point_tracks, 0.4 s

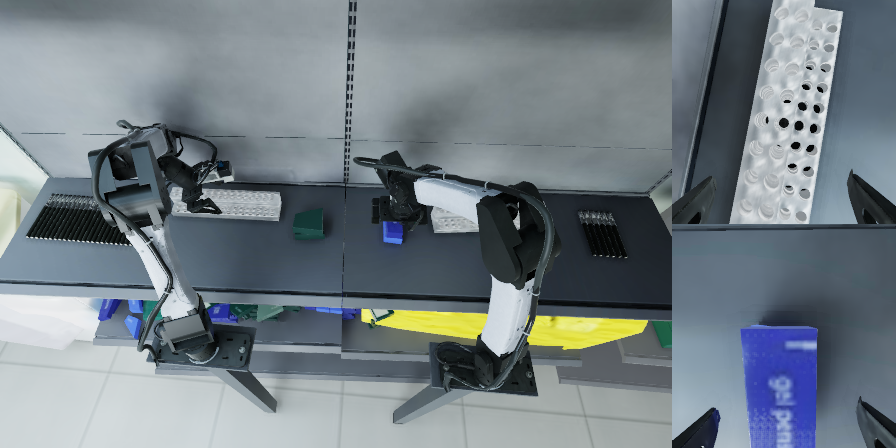R 158 -14 967, 3 26 97, 100 2 -4, 91. L -323 -75 994, 48 40 78, 12 85 -51, 91. Camera 855, 2 -54 -84
0: (402.3, 205.0, 0.851)
1: (374.8, 218.5, 0.969)
2: (416.8, 219.1, 0.965)
10: (181.6, 174.4, 0.900)
11: (216.5, 213.5, 0.966)
12: (218.3, 180.5, 1.022)

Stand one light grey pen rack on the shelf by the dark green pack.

0: (413.4, 190.6, 0.816)
1: (381.1, 206.6, 0.931)
2: (424.3, 203.5, 0.935)
10: (191.2, 180.1, 0.920)
11: (224.7, 218.7, 0.983)
12: (226.2, 186.2, 1.042)
